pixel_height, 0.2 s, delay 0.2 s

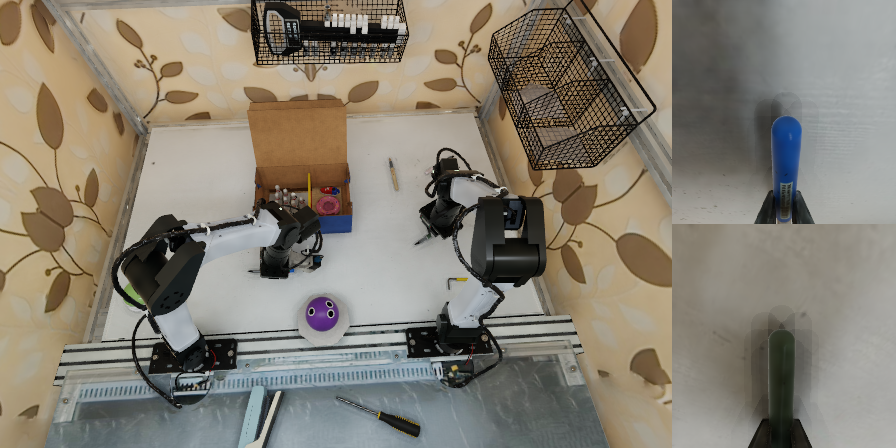R 265 873 445, 0 100 1, 54 1 -84, 11. L -176 860 331, -27 96 0, 3 1 -100, 11. Camera 889, -1 88 48, 100 1 0

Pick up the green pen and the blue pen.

R433233014500500500494 L274270018500497499493
